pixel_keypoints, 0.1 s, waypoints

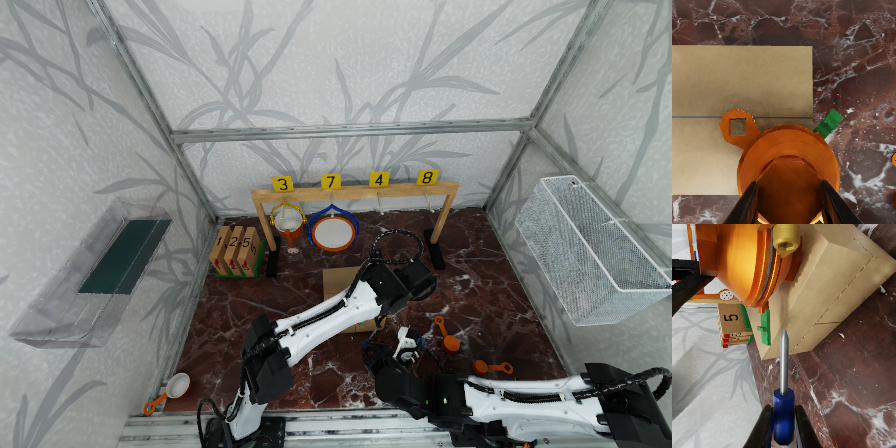R 74 312 696, -49 -21 85, 41 80 43, 12. L 108 194 744, -1 21 98, 99 -10 4, 42. Camera 869, -3 -65 -76

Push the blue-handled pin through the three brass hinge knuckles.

R561733500528680504530687496 L547612506543608504536609506
